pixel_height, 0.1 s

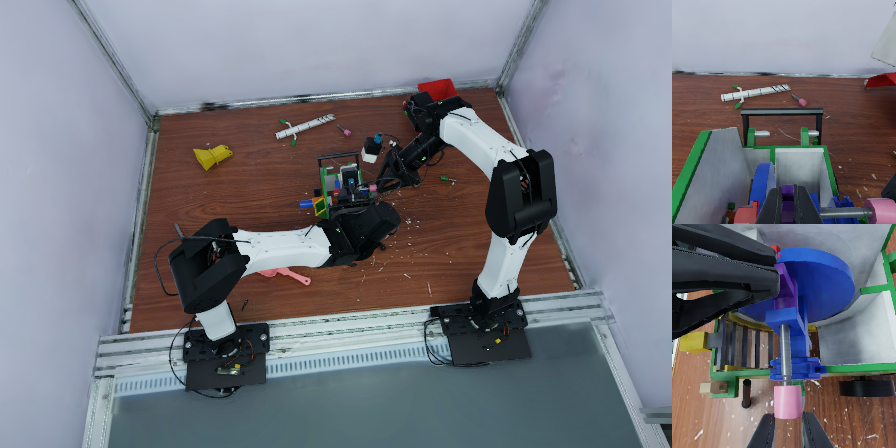R 92 779 507, -65 72 -25, -10 24 97, 14. L 10 755 483, -13 28 95, 99 0 13, 6. Camera 936, -2 89 46, 100 2 0

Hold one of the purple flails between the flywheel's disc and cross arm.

R378186155499499501486 L347189182500500500494
